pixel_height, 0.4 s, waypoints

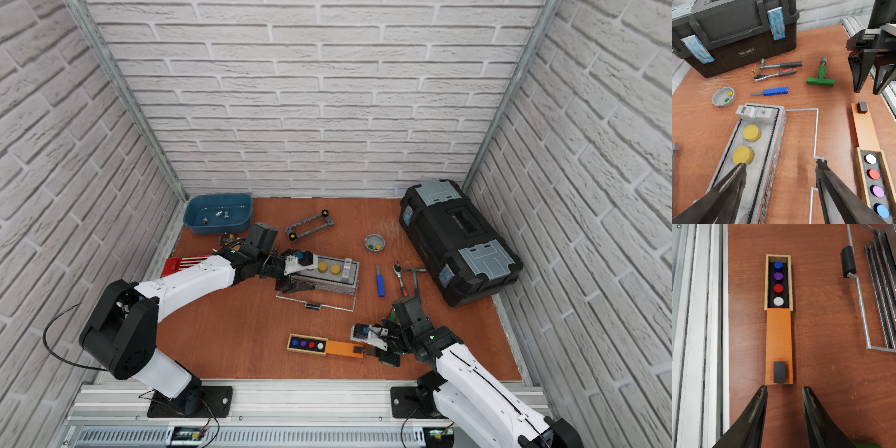R 88 821 250, -64 75 16, 15 -7 99, 34. L -67 732 412, 80 59 10, -1 17 -99, 59. Camera 886, 0 77 64, 100 -1 0

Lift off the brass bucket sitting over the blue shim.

R365340087508499507500 L322264148487482526489
